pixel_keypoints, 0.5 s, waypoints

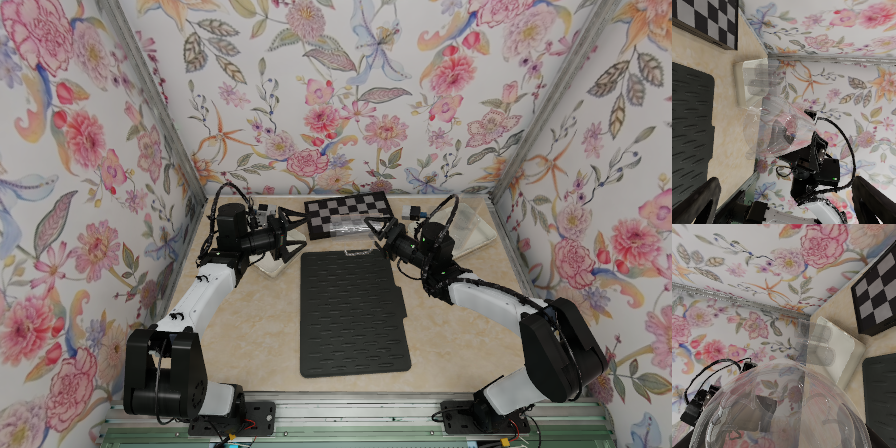R 91 12 826, -76 -43 49, 24 51 83, 73. L -81 17 798, 87 -21 45, 17 -72 -67, 91. Camera 901, 0 -64 -77

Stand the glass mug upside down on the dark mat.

R572526528536505605548514544 L406514515458495572433531551
